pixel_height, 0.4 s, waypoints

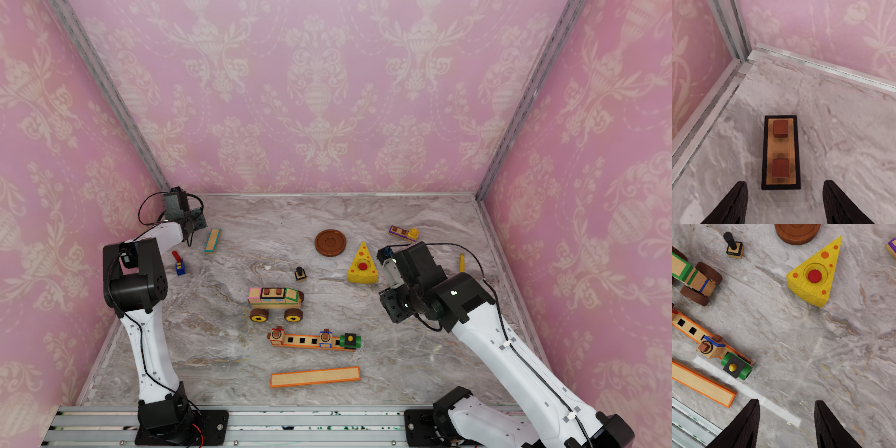R 121 672 339, -24 87 43, 87 0 49, 42. L -503 821 711, -29 65 71, 92 0 38, 55. Camera 872, -1 77 64, 100 1 0

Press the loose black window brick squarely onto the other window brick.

R392298200500500500501 L193222020501500501501
